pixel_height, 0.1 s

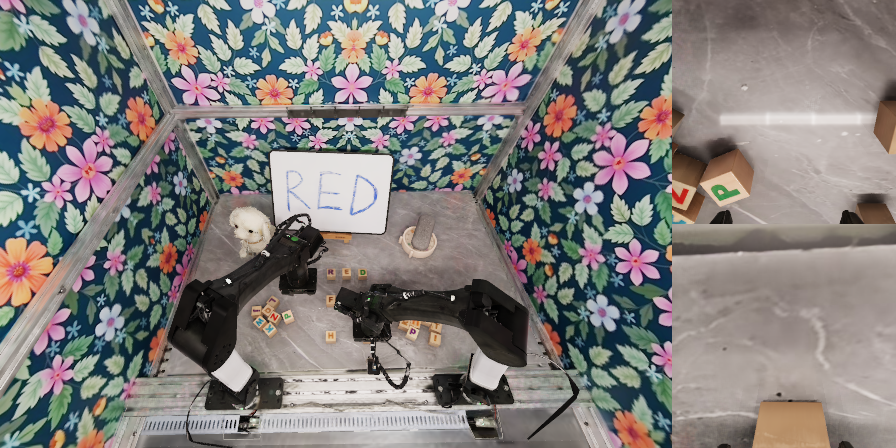R 96 844 239, 2 100 -2, -100 2 2, 45. L -108 772 347, -1 100 -2, 100 1 1, 49. Camera 875, 0 79 62, 100 0 0

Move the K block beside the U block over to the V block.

R370331069501506501501 L301292103500500500501
